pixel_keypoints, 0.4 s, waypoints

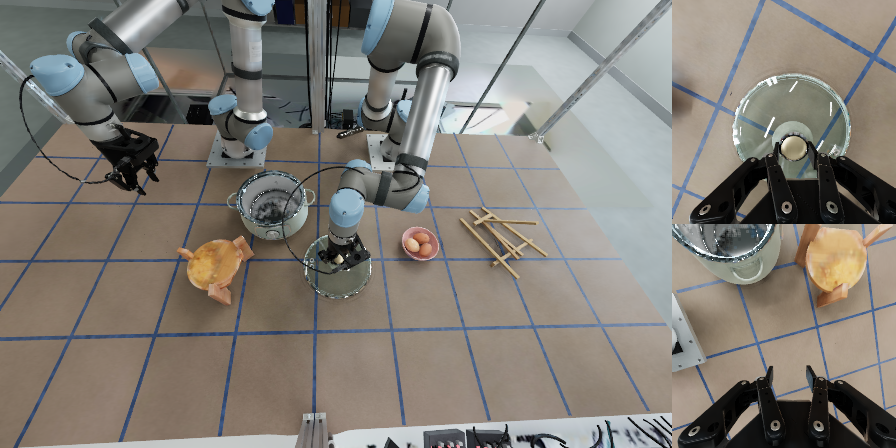R -566 -116 704, -9 58 81, -23 78 -59, 56. L 7 112 785, -6 50 86, -87 40 -29, 48. Camera 807, 6 -50 -86

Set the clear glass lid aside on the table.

R288394500321431496306454504 L505530517497555522505549509
